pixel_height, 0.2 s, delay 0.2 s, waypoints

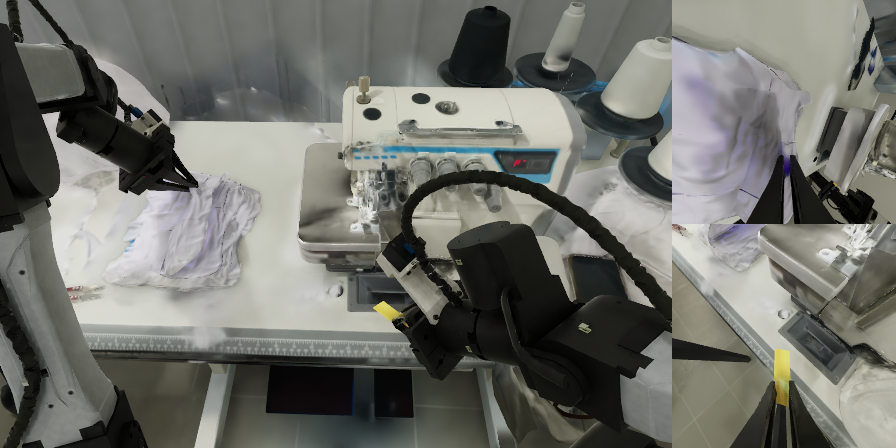R 79 480 268, -48 73 49, 72 0 70, 15. L -241 475 510, 55 82 19, 79 -58 21, 8. Camera 560, -1 75 66, 100 1 0

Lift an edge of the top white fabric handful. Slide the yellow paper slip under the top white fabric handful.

R358301093508508509485 L189184085500500502492
